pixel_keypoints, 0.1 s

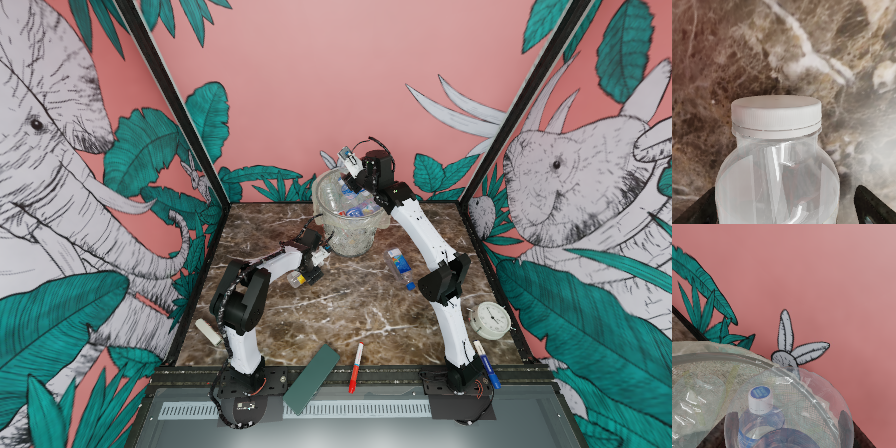R 48 -189 845, -43 -47 77, 73 -68 0, 60. L -105 182 963, 3 38 92, 65 69 -31, 82. Camera 890, 0 -63 -78

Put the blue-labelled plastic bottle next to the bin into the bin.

R531434504505427502520406501 L469557501482585499464553503
